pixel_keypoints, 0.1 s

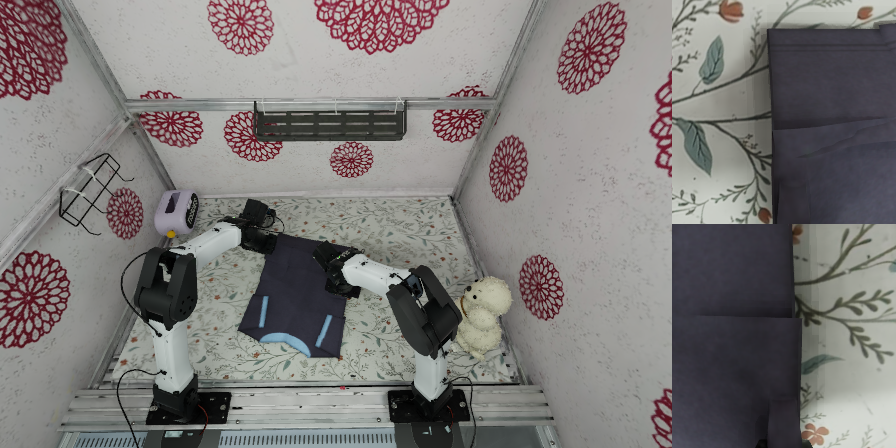R 29 208 924, 7 41 91, 96 21 -17, 12. L -235 78 1003, 12 27 95, 96 22 -18, 11. Camera 875, 0 -65 -76

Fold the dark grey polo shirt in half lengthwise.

R507586514505603505512606507 L423526517435550505430548503
